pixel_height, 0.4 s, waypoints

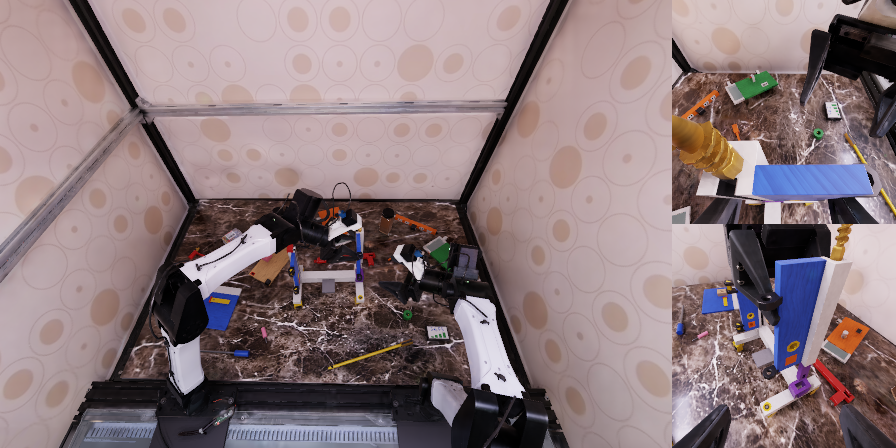R 134 659 388, -81 36 46, 48 -6 88, 78. L 43 637 452, 88 47 0, -1 1 -100, 62. Camera 885, -1 77 64, 100 1 0

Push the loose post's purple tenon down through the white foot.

R411283205487530495500 L356250233499501504459
